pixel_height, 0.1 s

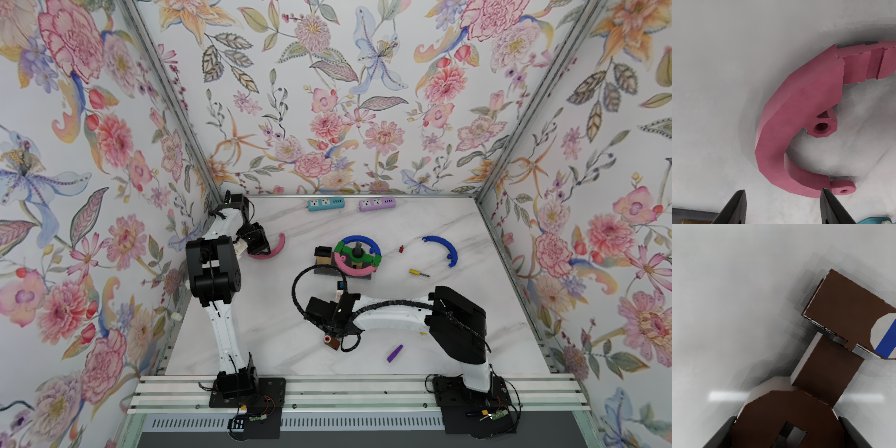R 24 867 314, 1 94 35, 100 -1 1, 54. L -252 843 579, 29 94 17, -42 -3 91, 41. Camera 892, 0 77 63, 100 0 0

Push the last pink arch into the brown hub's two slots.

R342323020500500501459 L266249049497500497499
